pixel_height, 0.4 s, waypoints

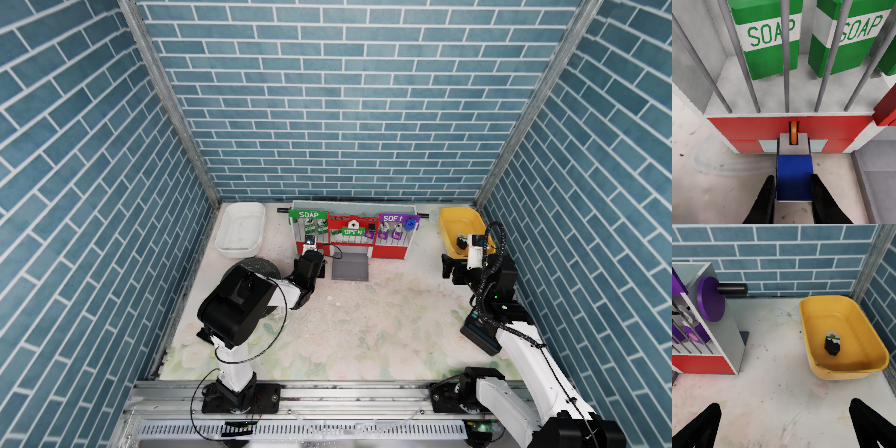R 373 693 456, 0 42 91, 100 0 0, 93. L -76 827 546, 4 48 88, 100 1 -5, 26. Camera 893, 1 77 64, 100 -1 0

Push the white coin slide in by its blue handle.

R461258200500500500501 L314250067501501500474
